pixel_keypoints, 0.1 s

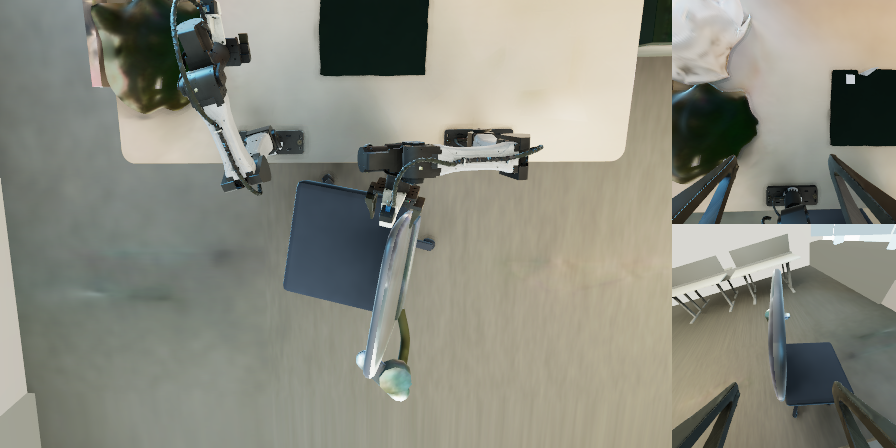R 136 -13 1283, -9 81 58, -95 -24 19, 93. L -262 -442 1256, 7 -65 76, 100 -1 -10, 93. Camera 1602, -6 23 -97

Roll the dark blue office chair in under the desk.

R563430501580502496535488500 L379254499415220499366225499
